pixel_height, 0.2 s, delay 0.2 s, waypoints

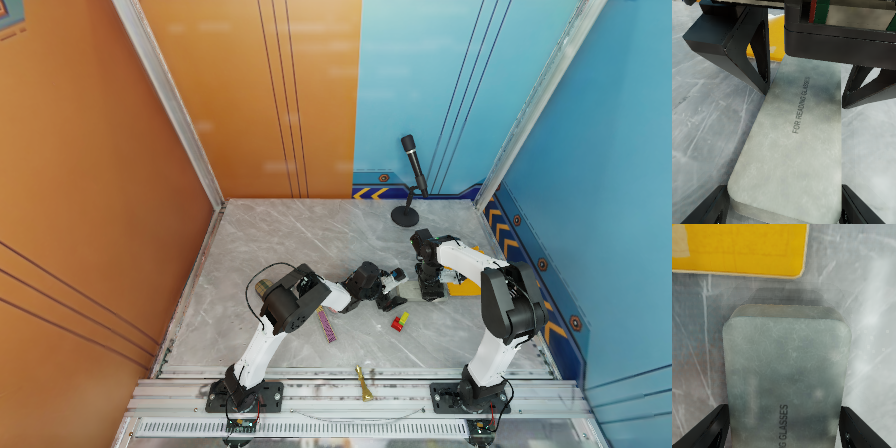R 304 842 441, 16 99 2, 3 2 -100, 71. L 213 857 439, 87 44 21, 23 1 -97, 68. Camera 880, 0 76 65, 100 0 0

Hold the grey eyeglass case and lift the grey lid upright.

R427289037500500500489 L398294011498501502493
